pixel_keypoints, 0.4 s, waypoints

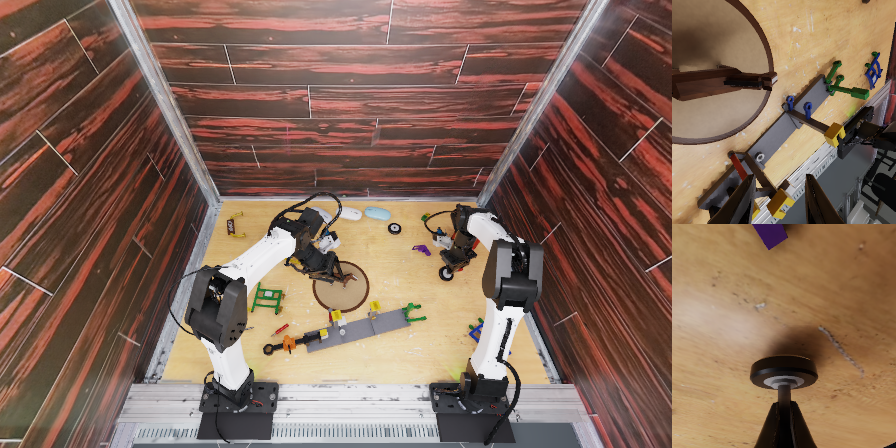R 393 156 971, 1 73 69, 92 -28 29, 10. L -2 158 837, 60 61 52, 75 -18 -64, 33. Camera 911, 0 -62 -78

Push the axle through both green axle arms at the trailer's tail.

R603523458577554459582557456 L473536523514554486503565501
